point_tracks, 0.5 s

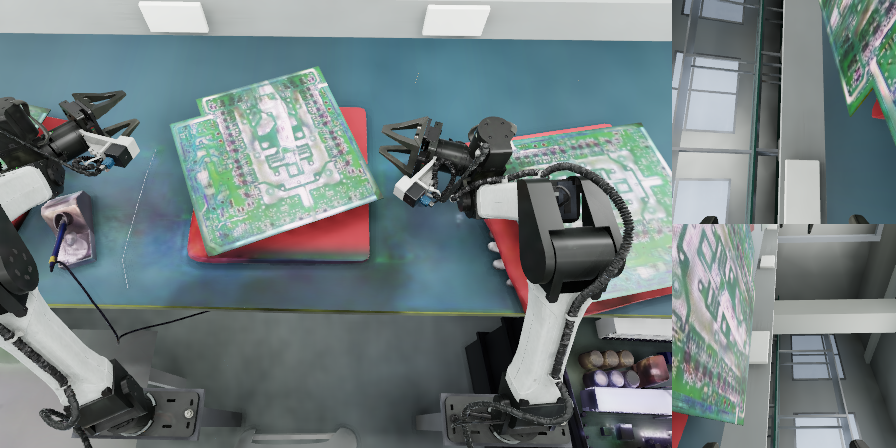R 94 -153 800, -95 -28 13, 0 -44 -90, 58. L -387 -210 797, 66 -60 45, 2 61 79, 59. Camera 820, 0 -43 -90
0: (451.2, 157.9, 0.784)
1: (385.0, 153.4, 0.835)
2: (389.5, 127.7, 0.765)
10: (64.0, 143.7, 0.743)
11: (133.9, 126.9, 0.828)
12: (116.8, 92.0, 0.766)

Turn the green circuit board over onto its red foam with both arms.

0: (451.2, 158.0, 0.784)
1: (385.0, 153.6, 0.835)
2: (389.5, 127.9, 0.765)
10: (78.2, 147.6, 0.762)
11: (147.2, 131.6, 0.842)
12: (134.1, 101.5, 0.775)
